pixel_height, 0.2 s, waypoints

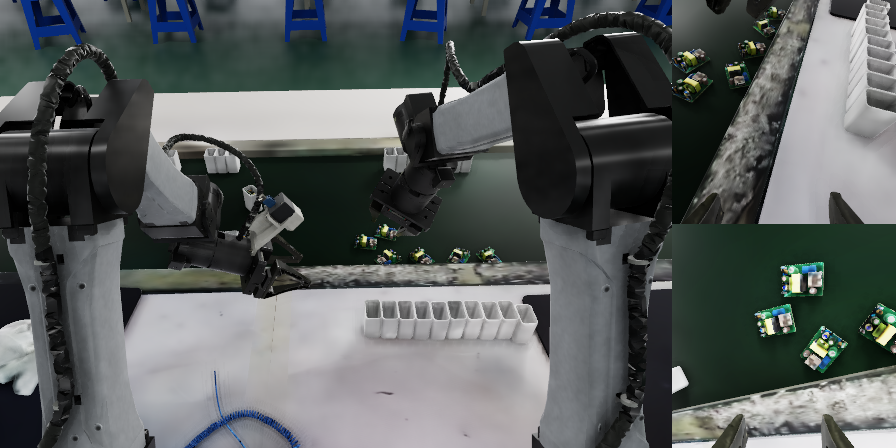R 83 486 570, -25 90 36, 86 38 -35, 45. L -65 515 491, 85 50 18, 26 -10 -96, 62. Camera 573, -1 65 76, 100 1 0

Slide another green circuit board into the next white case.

R393231069480519494501 L315270082511512494501
